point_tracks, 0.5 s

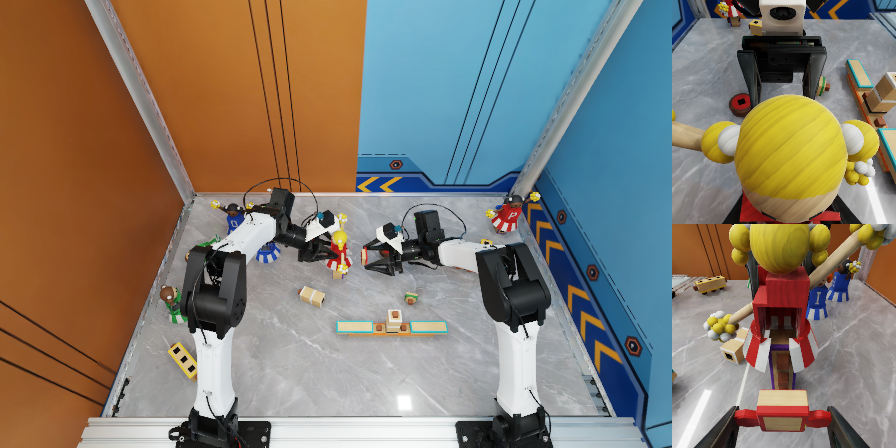R 90 92 958, -97 17 19, 0 -76 65, 63. L -6 68 925, 87 32 38, 0 76 -65, 40. Camera 883, 0 -64 -77
0: (411.6, 250.3, 0.935)
1: (369.2, 269.5, 0.931)
2: (367.2, 245.0, 0.985)
10: (293.0, 235.5, 0.879)
11: (333.8, 258.6, 0.905)
12: (333.8, 240.5, 0.944)

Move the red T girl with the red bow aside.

0: (411.6, 250.2, 0.935)
1: (368.6, 263.2, 0.944)
2: (367.7, 250.7, 0.972)
10: (293.6, 241.9, 0.901)
11: (333.5, 257.9, 0.940)
12: (333.6, 251.9, 0.953)
